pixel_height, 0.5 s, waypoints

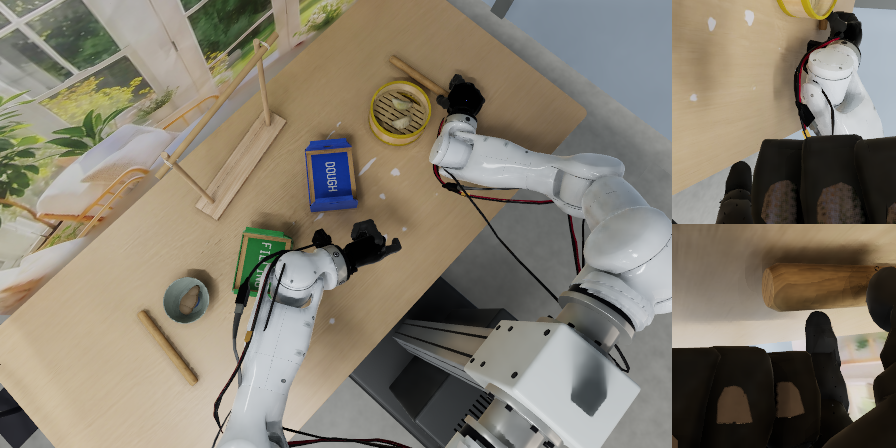R 322 1105 599, -50 63 59, -69 11 -71, 28, tips -7 -134 177, -1 -181 182, 3 -140 115, 13 -136 104, 23 -130 90. L 80 952 170, -5 88 46, 94 -12 33, 88, tips -68 99 180, -67 214 180, -9 137 114, 2 136 103, 13 133 91. Camera 1130, 1 98 20, 100 -1 0

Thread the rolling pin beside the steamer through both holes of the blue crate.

R444094013500500501472t504497499i503505498r500500500l500500500 L366233178500500500501t501500500i501500500
